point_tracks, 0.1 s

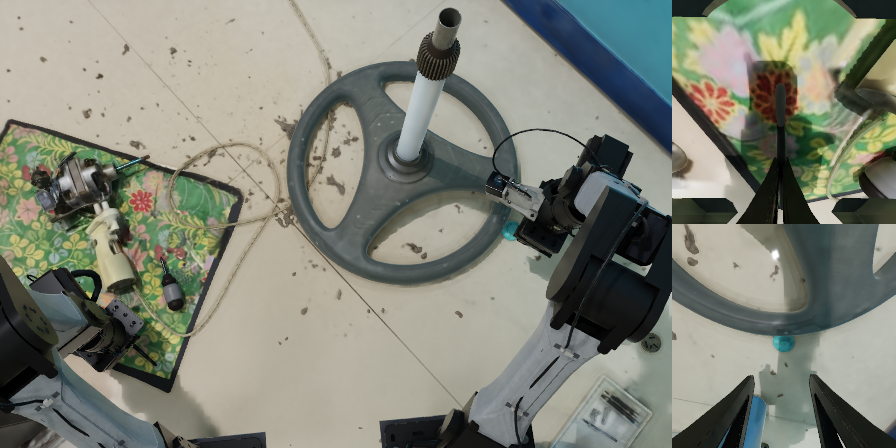R 326 2 1090, -11 16 98, 50 -84 19, 58. L -359 194 1112, 0 23 97, 64 -75 18, 6. Camera 1145, 0 -23 -97
0: (563.8, 212.4, 0.972)
1: (520.8, 244.8, 1.082)
2: (541.8, 205.4, 1.097)
10: (100.7, 333.7, 0.995)
11: (130.4, 332.1, 1.114)
12: (119.9, 344.0, 1.110)

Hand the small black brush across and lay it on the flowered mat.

0: (562.5, 212.6, 0.975)
1: (519.6, 245.2, 1.085)
2: (540.7, 205.8, 1.100)
10: (100.7, 333.8, 0.995)
11: (129.3, 333.6, 1.114)
12: (121.1, 342.8, 1.110)
